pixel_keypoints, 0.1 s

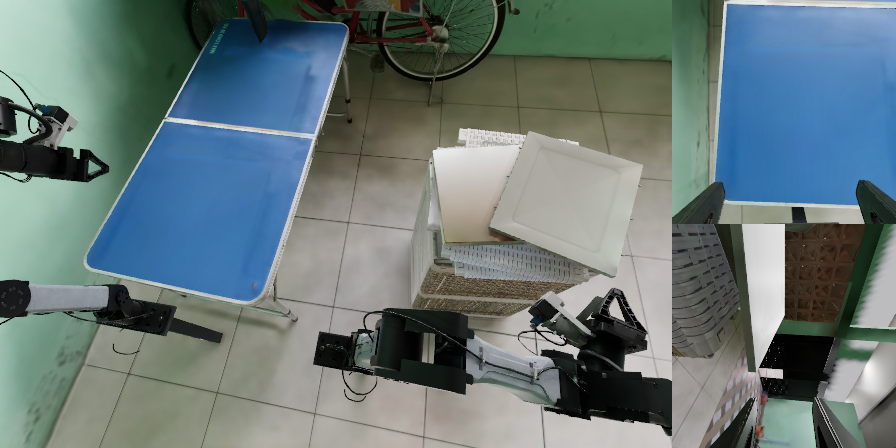R 480 133 570, 47 -77 43, -5 -51 -86, 42. L -572 -131 741, 18 -5 98, 98 11 -17, 92. Camera 864, -9 -43 -90

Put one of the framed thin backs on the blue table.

R739706576733619570755604566 L194403500
